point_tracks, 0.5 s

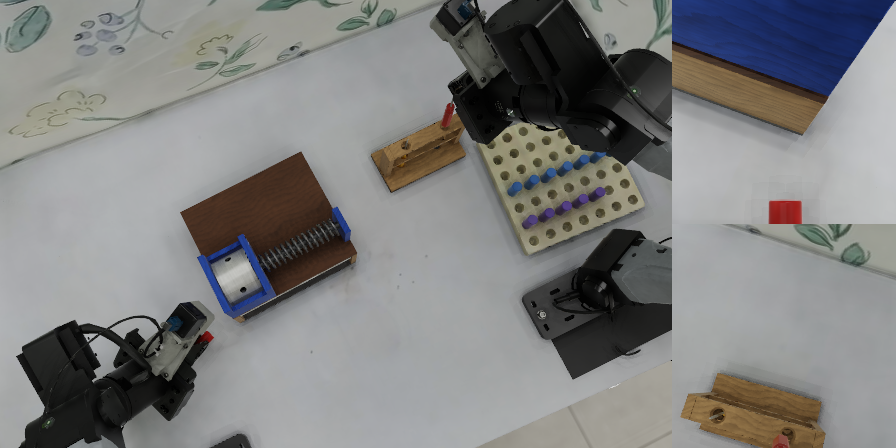R 143 -159 756, -41 -24 88, 74 -66 17, 1. L -180 157 834, 47 -27 84, 74 63 -22, 12. Camera 899, 0 -23 -97
0: (526.6, 94.6, 0.650)
1: (451.3, 94.1, 0.754)
2: (464.0, 83.0, 0.758)
10: (128.4, 390.5, 0.733)
11: (206.0, 353.5, 0.830)
12: (188.9, 337.0, 0.837)

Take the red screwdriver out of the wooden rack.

0: (476.6, 67.7, 0.621)
1: (397.4, 118.5, 0.715)
2: (409.3, 113.0, 0.726)
10: (126.2, 381.0, 0.767)
11: (200.0, 346.0, 0.864)
12: (190.7, 334.6, 0.867)
